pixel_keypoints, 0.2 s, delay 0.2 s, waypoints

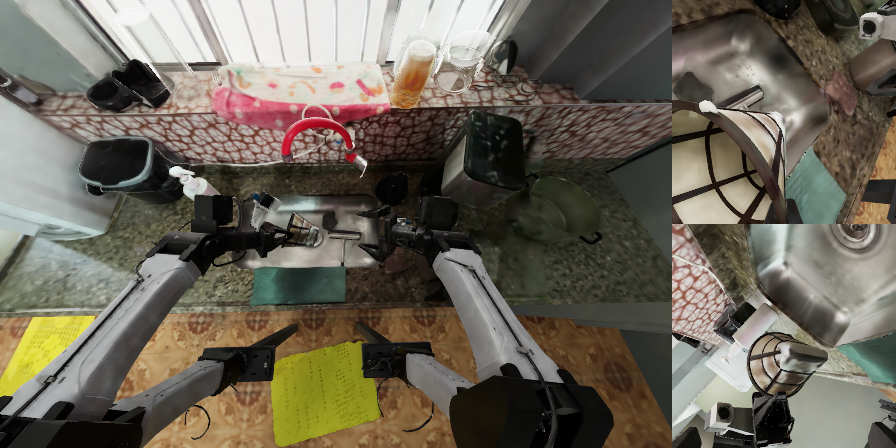R 74 18 531, -84 -12 54, 8 94 33, 94. L -132 31 524, 75 -2 66, 62 39 -69, 4. Camera 675, 1 -38 -92

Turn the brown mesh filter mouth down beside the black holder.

R570516474524472449524534466 L419547424470519370468516366
